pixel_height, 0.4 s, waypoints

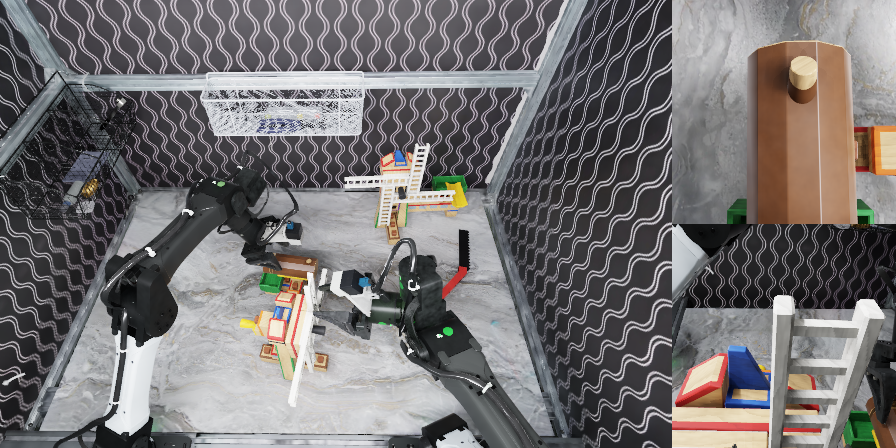R -30 625 311, -96 19 20, 19 -10 98, 46. L -145 772 509, 50 87 -7, -17 2 -99, 66. Camera 914, -1 79 62, 100 1 0

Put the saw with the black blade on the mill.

R323302289500500500501 L271249168500501500501
